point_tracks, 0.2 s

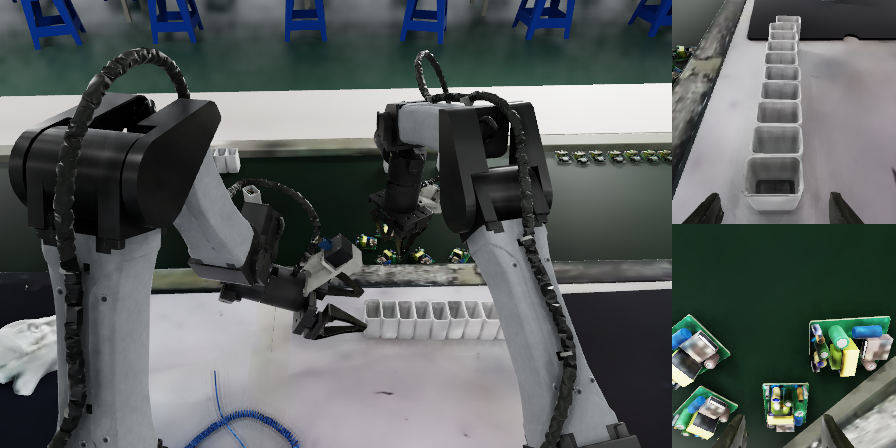R 108 35 815, -3 79 62, 57 52 -64, 45. L 31 125 655, 91 30 27, 2 64 -77, 62. Camera 573, -1 -76 -65
0: (402.8, 188.4, 0.741)
1: (383.4, 233.3, 0.835)
2: (406.2, 252.6, 0.794)
10: (280.3, 287.0, 0.623)
11: (358.2, 331.4, 0.624)
12: (355.4, 287.5, 0.687)

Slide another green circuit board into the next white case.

0: (401.9, 196.3, 0.752)
1: (382.8, 240.2, 0.846)
2: (405.6, 259.3, 0.805)
10: (285.2, 293.9, 0.635)
11: (361.4, 337.6, 0.637)
12: (358.0, 294.1, 0.700)
